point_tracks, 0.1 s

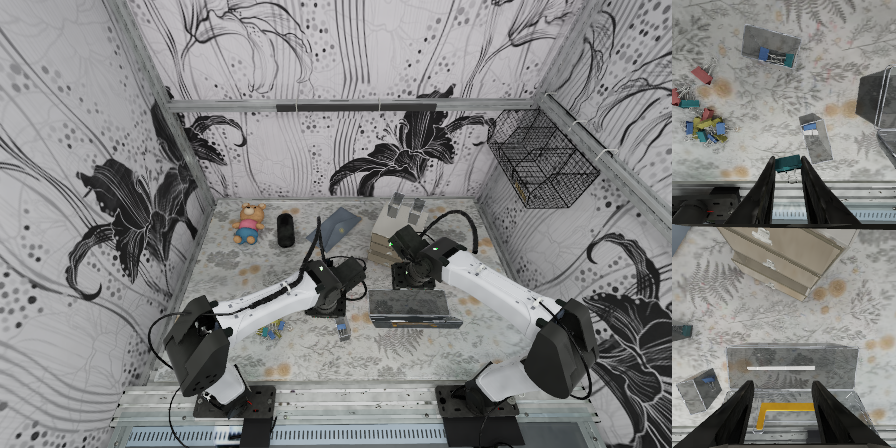R 203 165 815, 0 38 93, 100 1 -1, 60. L -27 236 790, -2 46 89, 100 4 0, 26. Camera 882, 0 -64 -76
0: (418.0, 272.3, 0.704)
1: (392.8, 281.4, 0.815)
2: (420.8, 281.7, 0.814)
10: (325.4, 299.1, 0.684)
11: (334.4, 309.3, 0.790)
12: (317.8, 308.7, 0.790)

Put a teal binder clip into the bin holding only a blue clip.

0: (418.0, 272.2, 0.704)
1: (392.8, 281.4, 0.815)
2: (420.8, 281.7, 0.815)
10: (344.2, 307.8, 0.700)
11: (349.4, 312.9, 0.810)
12: (337.1, 313.9, 0.809)
